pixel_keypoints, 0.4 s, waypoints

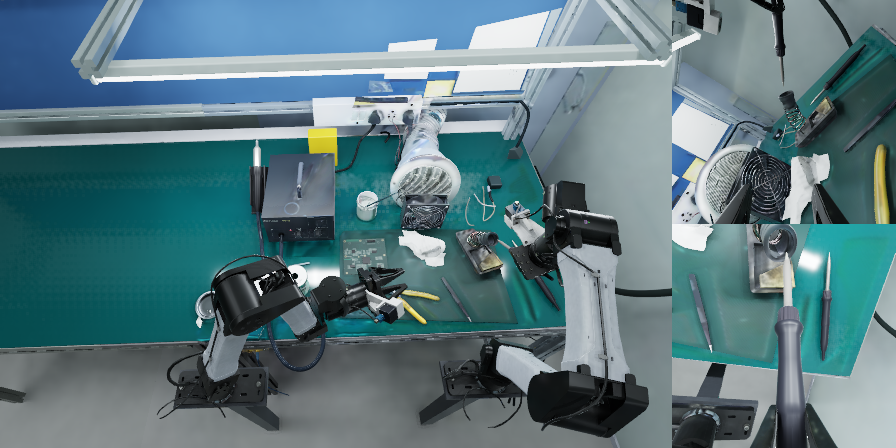R 416 85 794, 20 32 93, 92 -39 -6, 18. L 151 131 876, 93 -33 19, 23 89 39, 40. Camera 943, -1 -56 -83

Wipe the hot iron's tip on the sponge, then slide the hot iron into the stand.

R712538499689560499698555501 L517610500566600502562565499
